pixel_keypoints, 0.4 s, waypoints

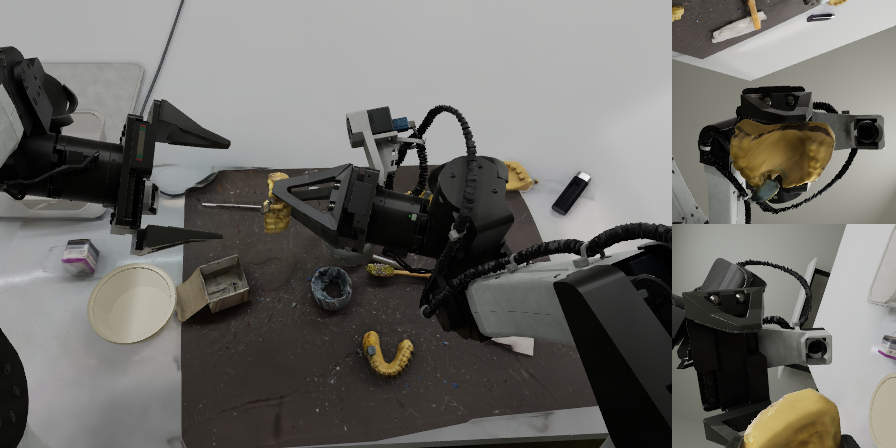R -50 -29 604, -97 -23 8, 3 24 97, 41. L -120 -34 579, 91 12 40, 4 -98 19, 90. Camera 702, 0 -51 -86

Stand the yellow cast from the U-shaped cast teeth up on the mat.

R566498498449446502455469494 L310441548434395545425543551
